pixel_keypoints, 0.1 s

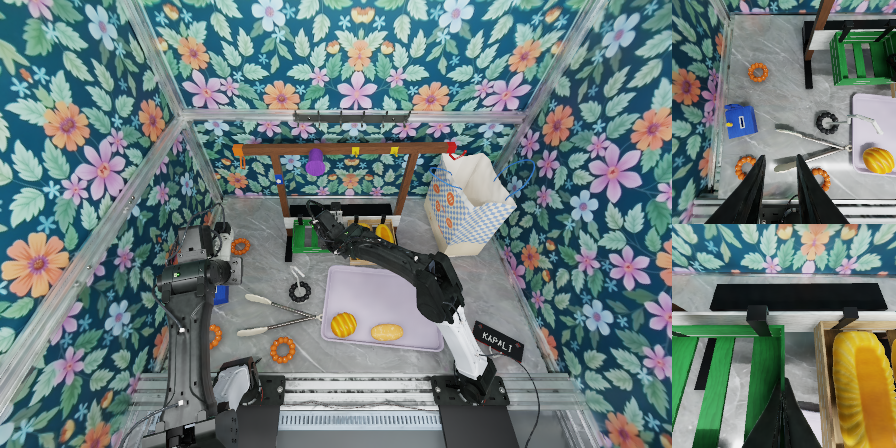R -2 40 955, -5 -10 99, 100 -2 5, 4. L -273 117 729, -1 8 100, 100 1 1, 31. Camera 901, 1 -63 -78

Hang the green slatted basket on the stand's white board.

R501526502499518503503518502 L378573500405566500389566500
